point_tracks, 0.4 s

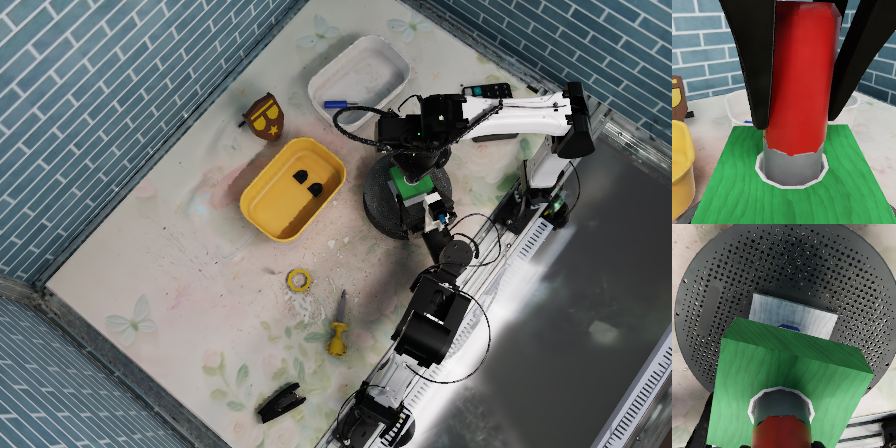R 163 -110 1304, -4 28 96, 79 -57 20, 26. L 173 -67 1349, -37 -89 24, 93 -36 9, 72. Camera 1417, 0 -27 -96
0: (425.2, 148.0, 1.189)
1: (406.3, 177.0, 1.300)
2: (423.3, 164.7, 1.309)
10: (439.9, 243.2, 1.320)
11: (436.2, 185.0, 1.353)
12: (397.0, 200.3, 1.345)

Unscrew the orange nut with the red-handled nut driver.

0: (421.3, 153.0, 1.211)
1: (410.9, 177.9, 1.324)
2: (417.3, 171.5, 1.328)
10: (439.9, 243.2, 1.320)
11: (427.6, 188.4, 1.351)
12: (405.8, 196.9, 1.347)
